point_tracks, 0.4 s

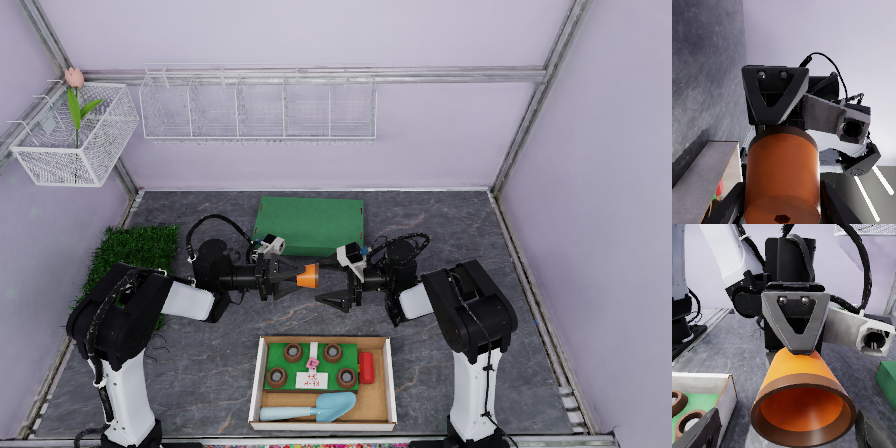R -37 127 846, -100 4 -2, -5 -74 67, 85. L -79 116 843, 100 -2 3, 1 -67 -74, 46. Camera 864, 0 -65 -76
0: (373.5, 278.8, 0.849)
1: (319.9, 302.0, 0.811)
2: (319.1, 262.2, 0.882)
10: (245.7, 277.6, 0.840)
11: (299.4, 267.8, 0.819)
12: (301.2, 284.8, 0.868)

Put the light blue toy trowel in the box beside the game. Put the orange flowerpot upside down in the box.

0: (372.4, 276.1, 0.848)
1: (318.2, 298.2, 0.811)
2: (318.5, 258.0, 0.881)
10: (245.7, 277.5, 0.840)
11: (299.6, 269.2, 0.823)
12: (301.1, 283.4, 0.864)
